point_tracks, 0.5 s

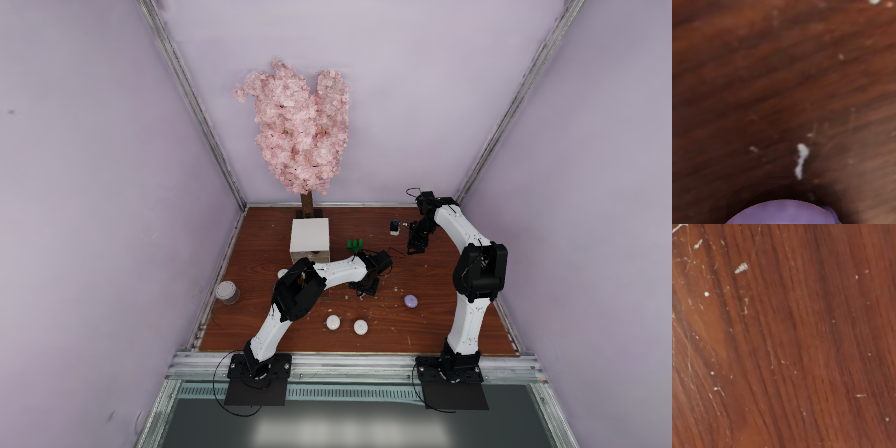R 302 84 906, -16 59 79, 30 -73 61, 70. L 110 257 903, 6 51 86, 94 27 -23, 49. Camera 876, -1 -64 -77
0: (424.7, 227.6, 0.811)
1: (409.6, 253.9, 0.879)
2: (411.8, 236.2, 0.934)
10: (364.7, 279.0, 0.800)
11: (371.7, 290.9, 0.895)
12: (355.1, 285.2, 0.911)

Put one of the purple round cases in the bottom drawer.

0: (424.7, 227.6, 0.811)
1: (409.6, 253.9, 0.878)
2: (411.9, 236.1, 0.934)
10: (350.8, 275.3, 0.763)
11: (362.4, 282.7, 0.863)
12: (348.6, 276.4, 0.883)
